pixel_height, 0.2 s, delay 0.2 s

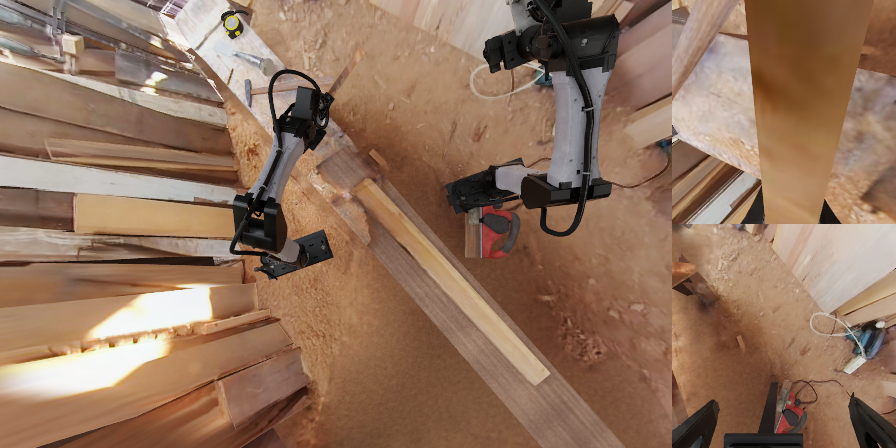R 248 775 374, -15 88 45, 94 -2 35, 92. L -242 1008 275, -18 95 26, 76 31 -57, 21. Camera 1088, -15 99 0, 99 15 0

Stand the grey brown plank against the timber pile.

R510044314500500500500 L300130128497501500479
